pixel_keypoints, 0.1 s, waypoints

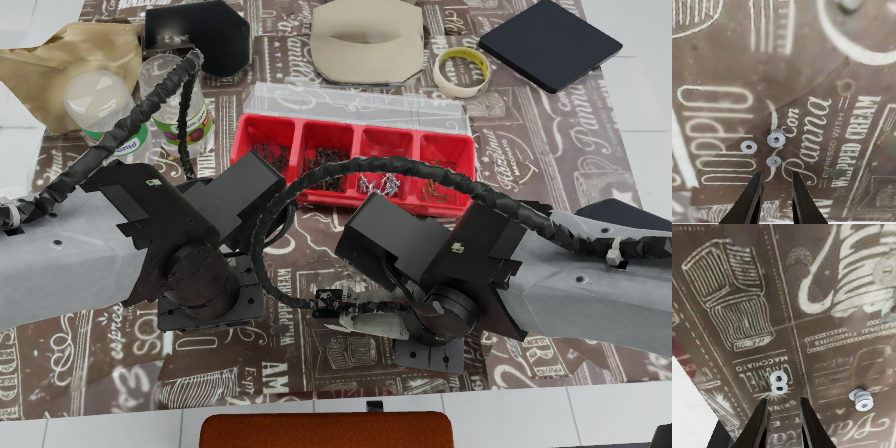R 89 126 536, -3 41 91, 13 -90 41, 24. L -121 100 535, 0 40 92, 99 -13 6, 23. Camera 559, 2 -43 -90

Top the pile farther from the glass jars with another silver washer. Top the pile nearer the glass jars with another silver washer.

R599626500572697498575634501 L370590516415634512374641510
